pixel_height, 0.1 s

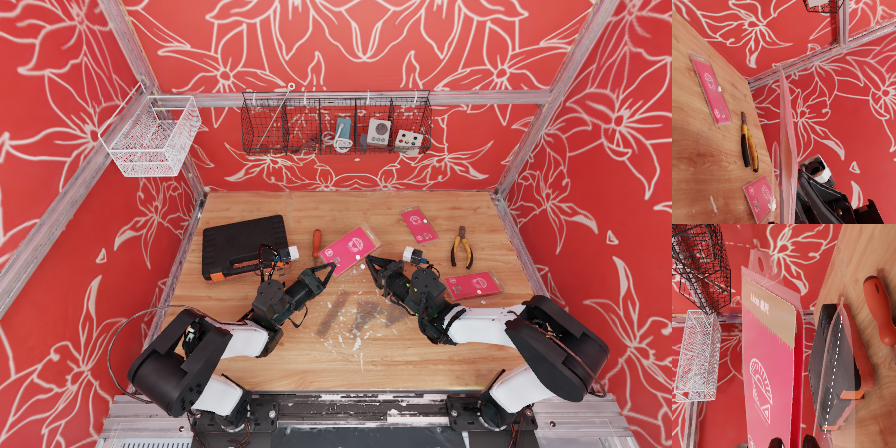R 87 707 458, -63 10 77, 7 99 -8, 11. L -20 698 433, 72 -1 69, 26 -92 -29, 9. Camera 875, -1 77 64, 100 1 0

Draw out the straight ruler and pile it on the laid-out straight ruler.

R371261168500500500499 L331266183504500502496
